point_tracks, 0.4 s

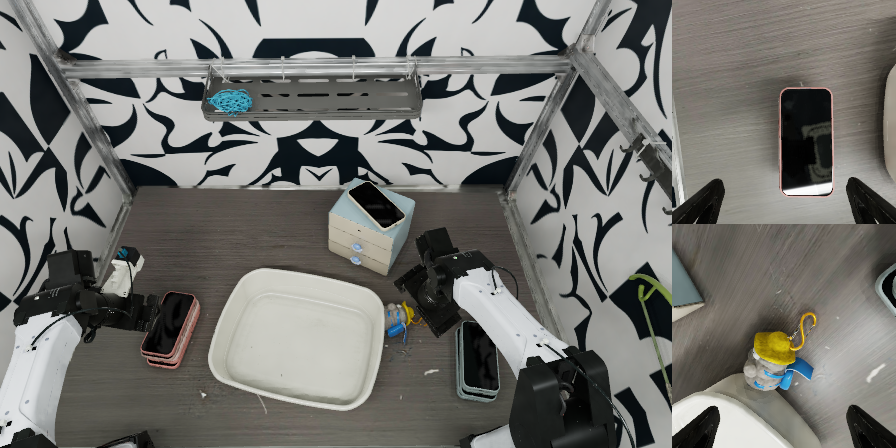R 177 179 865, -10 43 90, 59 75 -29, 89. L -406 170 821, 5 18 98, 99 14 -8, 90. Camera 910, 0 -62 -78
0: (437.3, 291.8, 0.758)
1: (402.5, 287.2, 0.881)
2: (435.8, 328.5, 0.850)
10: (99.7, 309.1, 0.703)
11: (162.4, 311.9, 0.817)
12: (110.9, 303.3, 0.825)

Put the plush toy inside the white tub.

0: (419.5, 279.6, 0.775)
1: (387.7, 277.4, 0.899)
2: (405.2, 325.4, 0.851)
10: (99.7, 309.1, 0.703)
11: (162.4, 312.0, 0.817)
12: (110.9, 303.5, 0.825)
